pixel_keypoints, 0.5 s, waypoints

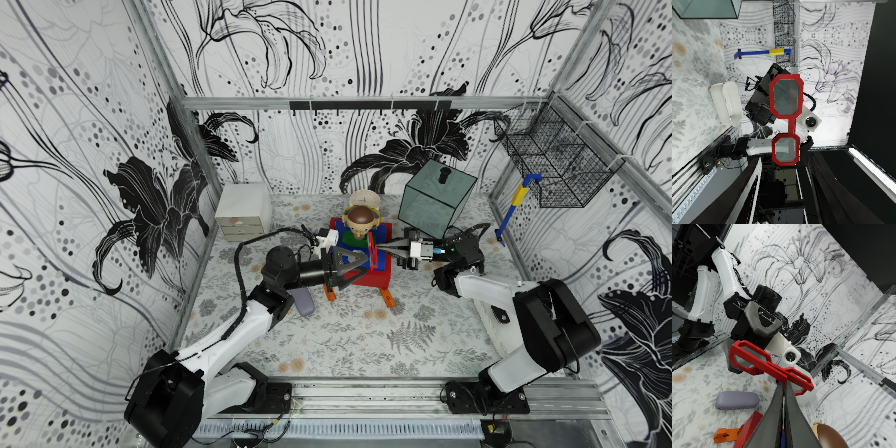R 105 55 706, -98 -7 -16, 6 -100 6, 4. L 59 95 674, 99 -16 5, -6 -62 -78, 47. Camera 901, -1 -63 -77

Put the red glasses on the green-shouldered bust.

R589539501543539500544528500 L481571502533547508531567500
